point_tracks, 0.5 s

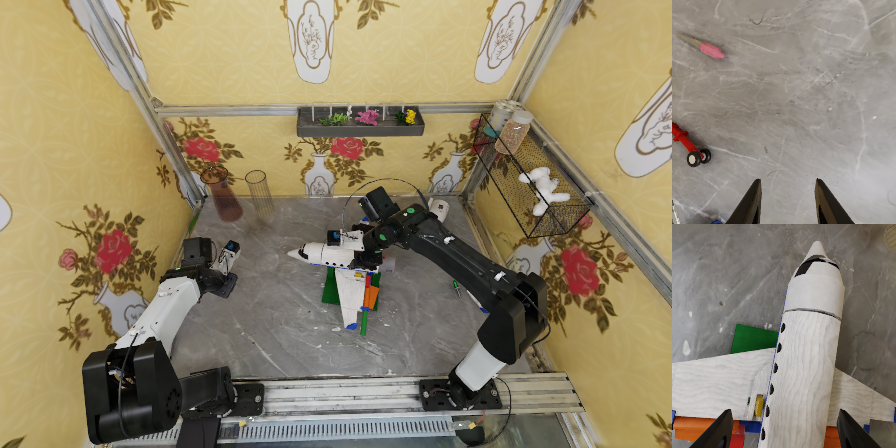R 46 82 753, -48 39 79, -1 -90 44, 70. L -332 171 824, -3 21 98, 93 38 -5, 36. Camera 849, 0 -64 -77
0: (378.6, 238.6, 0.659)
1: (353.2, 269.7, 0.733)
2: (351.9, 238.9, 0.773)
10: (209.2, 280.2, 0.707)
11: (234.4, 284.4, 0.822)
12: (217.7, 277.2, 0.826)

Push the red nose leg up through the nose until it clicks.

0: (378.7, 238.6, 0.659)
1: (353.2, 269.8, 0.733)
2: (351.9, 238.8, 0.773)
10: (192.9, 265.6, 0.736)
11: (218.1, 278.3, 0.843)
12: (199.7, 277.9, 0.841)
